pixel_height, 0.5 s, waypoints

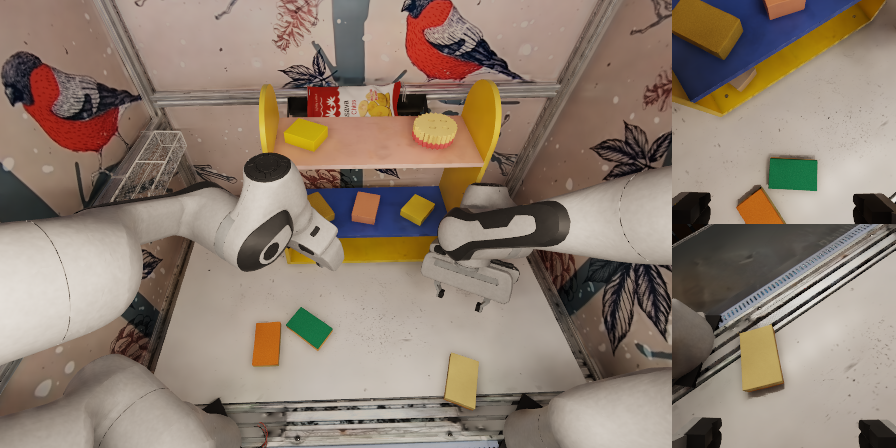R 287 722 366, -8 87 -49, -83 21 52, 78. L -78 590 415, 9 98 15, 83 0 -55, 78. Camera 894, -1 77 64, 100 1 0

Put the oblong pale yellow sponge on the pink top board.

R468362052487478533501 L304252304500500500499
